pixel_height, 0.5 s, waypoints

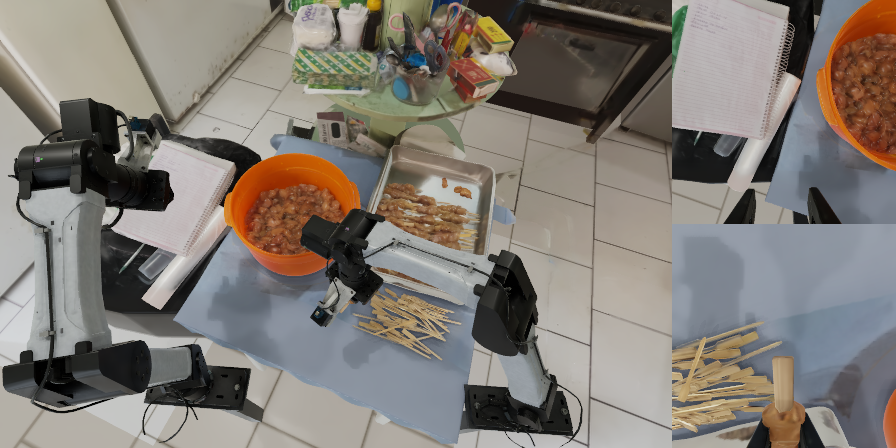R 45 755 295, 5 100 -3, -76 6 65, 17. L -321 546 404, 1 88 48, 100 2 -6, 34. Camera 853, 1 85 53, 100 -1 0

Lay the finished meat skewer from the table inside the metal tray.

R383268134505567502495 L160196307500500500499
